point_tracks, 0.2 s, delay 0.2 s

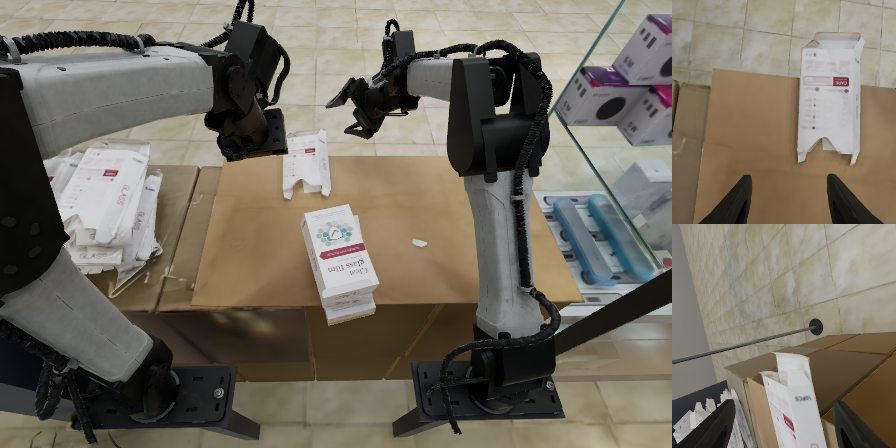R 9 -245 773, -72 8 69, 58 61 54, 70. L -133 -136 615, -1 10 99, 99 -14 2, 55. Camera 555, 2 -58 -82
0: (382.6, 99.9, 0.691)
1: (328.5, 101.5, 0.749)
2: (350.8, 132.0, 0.797)
10: (246.0, 123.2, 0.495)
11: (283.4, 147.0, 0.616)
12: (242.6, 152.4, 0.614)

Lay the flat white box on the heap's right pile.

0: (381.6, 103.6, 0.708)
1: (328.2, 103.8, 0.763)
2: (348.8, 133.9, 0.812)
10: (246.1, 123.1, 0.496)
11: (283.4, 146.9, 0.616)
12: (242.7, 152.3, 0.614)
